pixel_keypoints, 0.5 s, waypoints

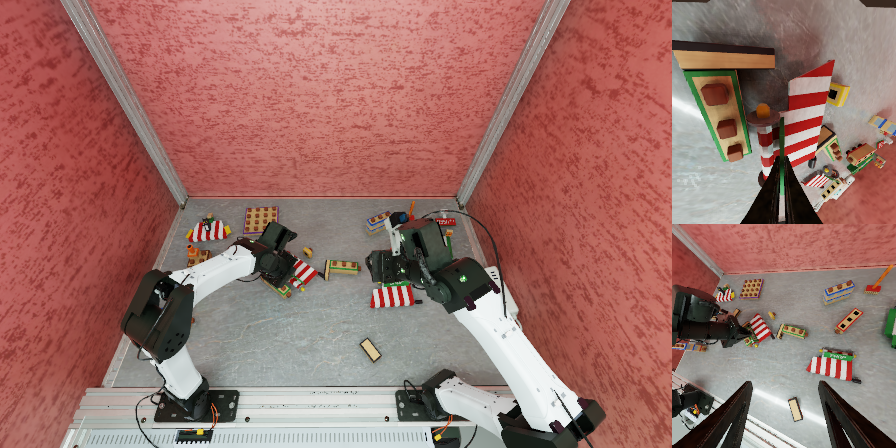R 108 86 707, -38 -3 92, 92 -5 38, 68. L -140 158 929, 27 37 89, 57 -81 16, 4. Camera 893, 1 -63 -77

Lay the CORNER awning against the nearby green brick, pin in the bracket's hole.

R576566500528557498562551502 L435564516454570516451577518
